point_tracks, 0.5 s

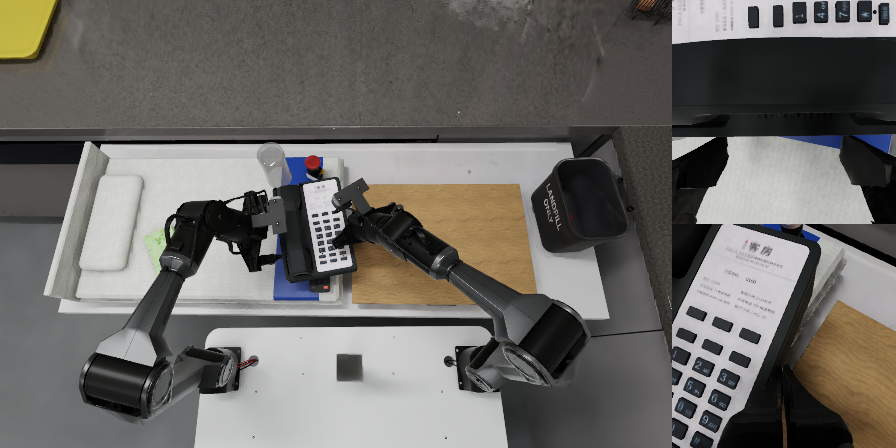R 36 -4 834, -32 -9 94, 82 -53 23, 0. L -138 22 825, 38 13 91, 16 97 -20, 95. Camera 933, -4 -33 -94
0: (374.9, 227.3, 0.721)
1: (348.8, 224.6, 0.832)
2: (356.1, 219.8, 0.836)
10: (238.9, 227.4, 0.715)
11: (276.1, 259.9, 0.813)
12: (269.6, 209.0, 0.836)

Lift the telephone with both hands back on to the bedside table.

0: (405.0, 235.0, 0.689)
1: (371.4, 219.3, 0.794)
2: (379.8, 216.6, 0.799)
10: (301.0, 203.4, 0.694)
11: (331.8, 243.1, 0.786)
12: (340.2, 189.7, 0.799)
